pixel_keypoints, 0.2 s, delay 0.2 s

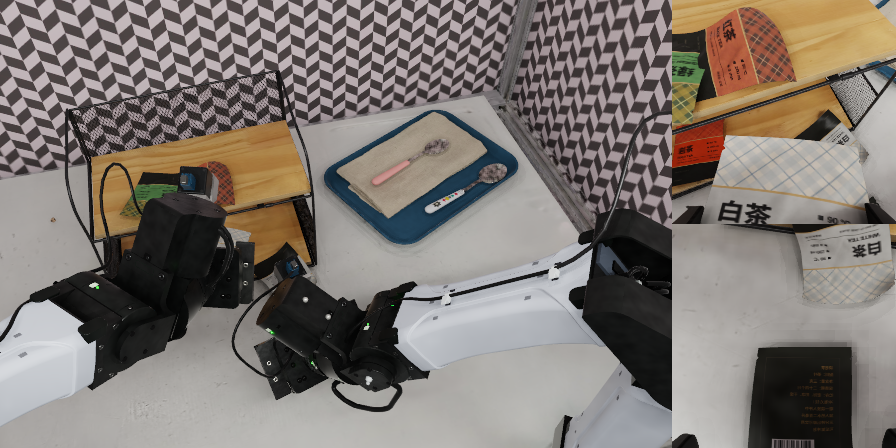R -44 157 770, -34 13 93, 86 -36 37, 91. L -148 36 705, 5 -22 97, 100 6 -3, 77. Camera 745, 0 -65 -76

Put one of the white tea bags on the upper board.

R490689537419707530496653532 L355524482429506482353491490
